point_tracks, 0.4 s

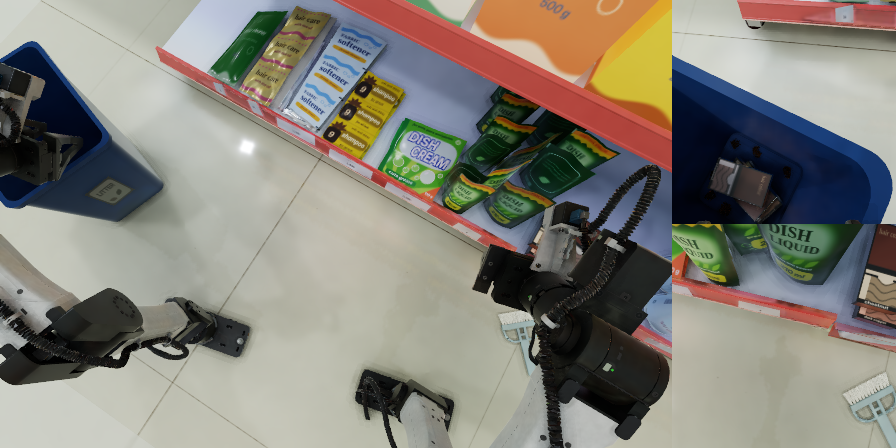R 270 65 555, 14 -22 96, 95 29 -7, 94. L -430 -136 579, 17 -45 88, 92 39 2, 56. Camera 861, 0 -23 -97
0: (552.1, 302.3, 0.439)
1: (480.7, 256.5, 0.559)
2: (557.0, 279.4, 0.551)
10: (-20.5, 158.5, 0.473)
11: (80.5, 145.5, 0.580)
12: (34.2, 126.0, 0.578)

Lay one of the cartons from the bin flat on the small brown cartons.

0: (552.1, 302.3, 0.439)
1: (480.6, 256.5, 0.559)
2: (557.0, 279.4, 0.551)
10: (-30.0, 159.4, 0.458)
11: (78.1, 143.9, 0.560)
12: (32.1, 117.0, 0.556)
